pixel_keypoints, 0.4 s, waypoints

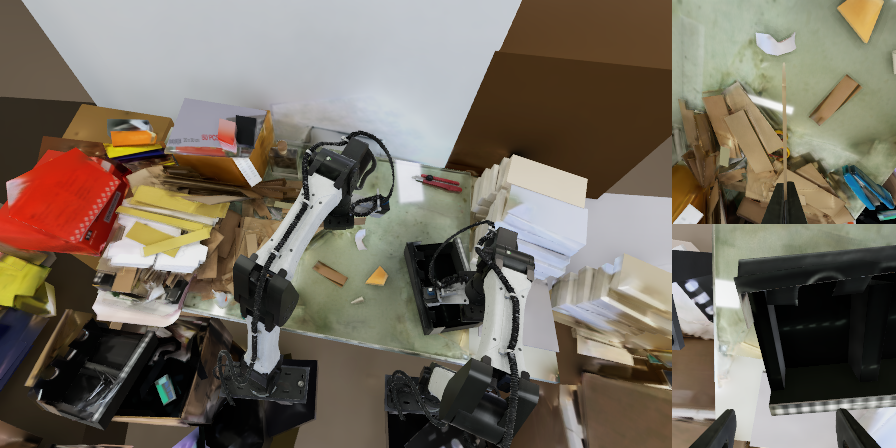R 302 192 858, -1 50 87, 0 -87 50, 62. L 3 -11 876, 0 34 94, 6 94 -34, 1. Camera 979, 1 -49 -87

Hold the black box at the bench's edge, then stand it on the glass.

R642601528628653524622600526 L501463500502497501501489498
